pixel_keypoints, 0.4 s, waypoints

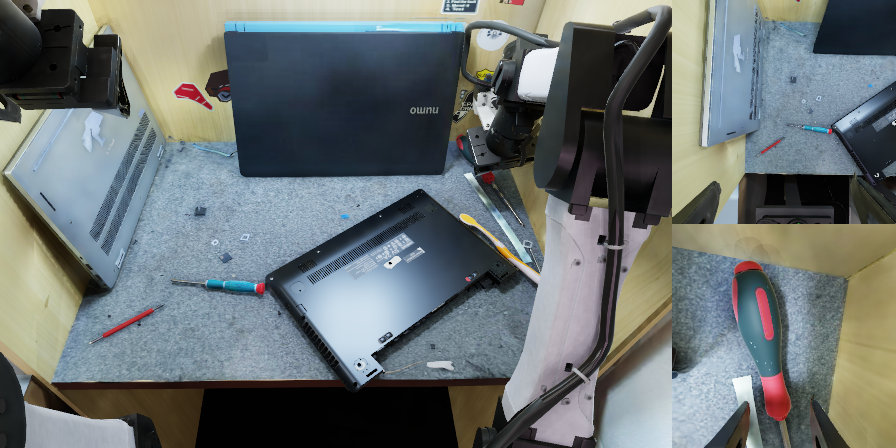R 261 -97 799, 8 32 95, 98 -19 -2, 40. L -241 -104 423, -1 22 97, 100 -5 3, 92. Camera 574, 1 -65 -76

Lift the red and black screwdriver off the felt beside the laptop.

R668373518634427515666417516
